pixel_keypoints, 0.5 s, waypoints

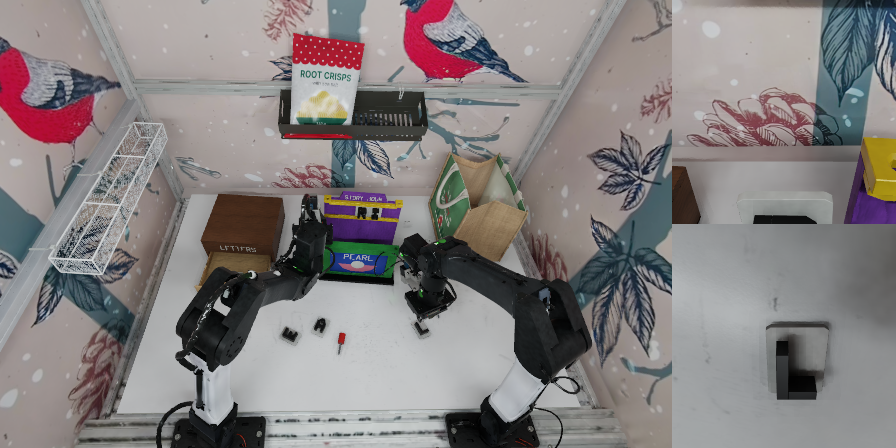R 226 237 893, 3 72 69, 92 -29 26, 22. L -61 -29 952, -2 -67 74, 100 -1 2, 24. Camera 919, 2 -63 -78

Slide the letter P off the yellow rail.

R594598481575637494594626495 L469546475479505489467504489
